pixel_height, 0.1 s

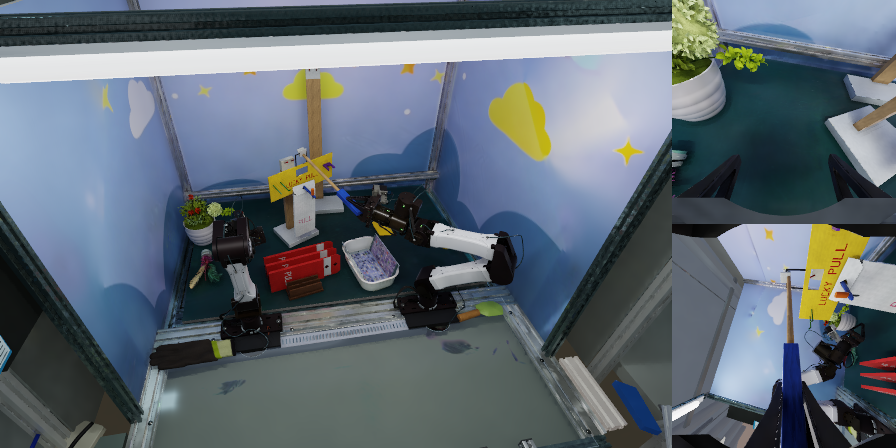R 44 689 980, -89 -18 41, -10 97 20, 18. L -354 957 1130, -18 46 87, 96 -11 26, 93. Camera 1051, 0 62 78, 100 0 0

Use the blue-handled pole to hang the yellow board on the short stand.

R347198368501499507482 L247235094
